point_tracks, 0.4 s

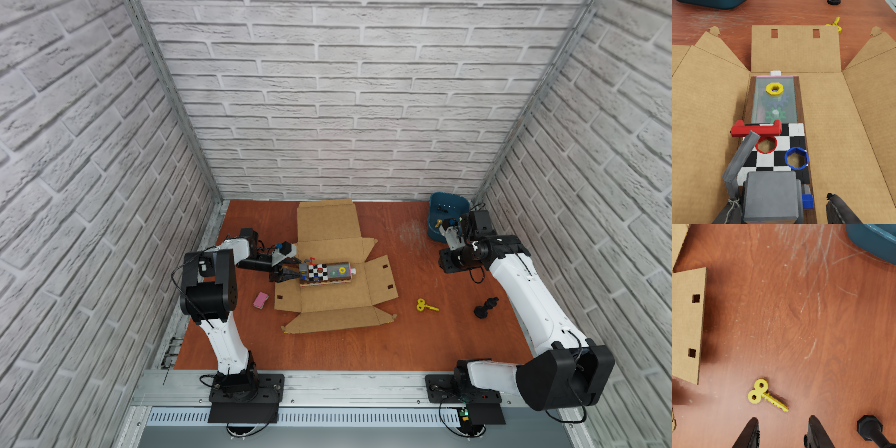R 328 115 811, -9 26 96, 98 -13 13, 29. L -129 149 911, 89 21 40, 11 77 -63, 46. Camera 901, 1 -63 -78
0: (467.8, 256.7, 0.696)
1: (437.8, 263.7, 0.808)
2: (453.1, 261.2, 0.815)
10: (262.0, 263.1, 0.863)
11: (298.0, 277.2, 0.890)
12: (297.6, 260.1, 0.932)

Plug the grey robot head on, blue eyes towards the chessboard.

0: (467.8, 256.5, 0.696)
1: (437.8, 263.5, 0.808)
2: (453.1, 261.0, 0.815)
10: (264.5, 263.4, 0.873)
11: (300.1, 276.2, 0.904)
12: (299.2, 259.6, 0.944)
